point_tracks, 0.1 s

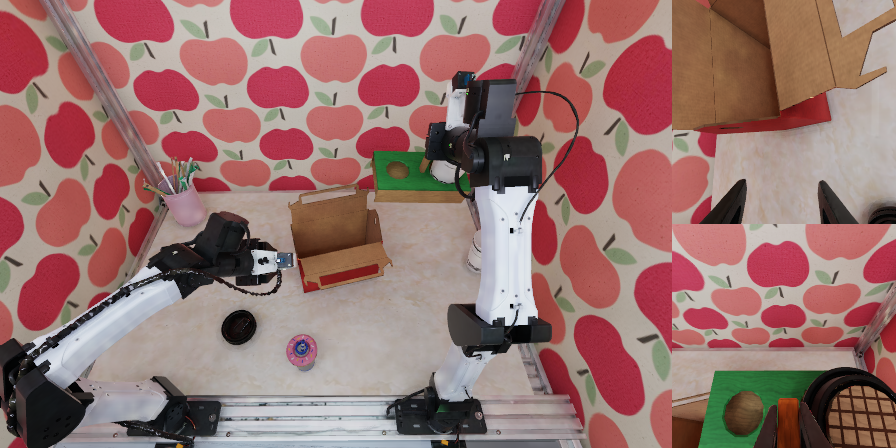R 207 -176 647, -8 -37 93, 100 1 9, 14. L -152 91 768, 48 8 87, 4 99 -12, 48. Camera 861, -2 -65 -76
0: (465.4, 145.1, 0.536)
1: (430.3, 136.6, 0.645)
2: (446.6, 137.1, 0.648)
10: (234.7, 263.3, 0.664)
11: (272.9, 276.3, 0.765)
12: (272.4, 247.9, 0.772)

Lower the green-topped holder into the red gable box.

0: (459.0, 150.3, 0.491)
1: (423.6, 135.5, 0.597)
2: (433.8, 135.5, 0.599)
10: (229.5, 253.7, 0.662)
11: (272.7, 269.1, 0.753)
12: (271.0, 243.4, 0.767)
